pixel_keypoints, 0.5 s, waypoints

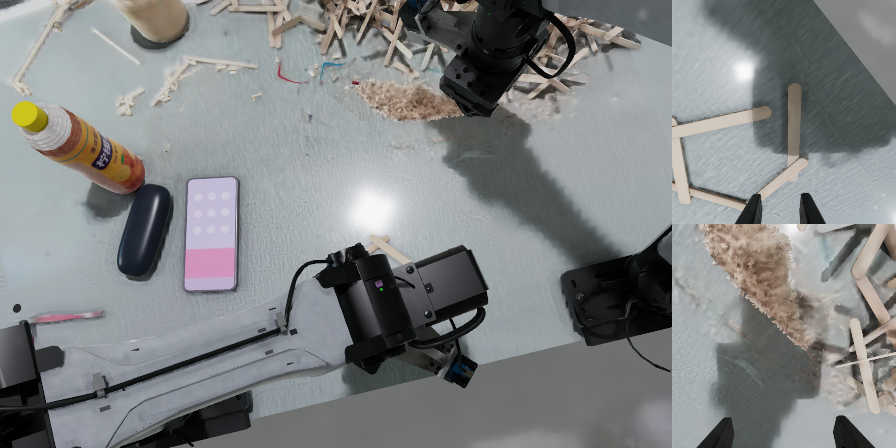R 178 -163 635, 12 20 97, 61 -79 9, 59. L 47 115 632, 10 20 97, -53 84 -12, 23. Camera 707, -11 -20 -97

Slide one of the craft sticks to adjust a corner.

R664218500626339500666261501 L541659566534684554553636554
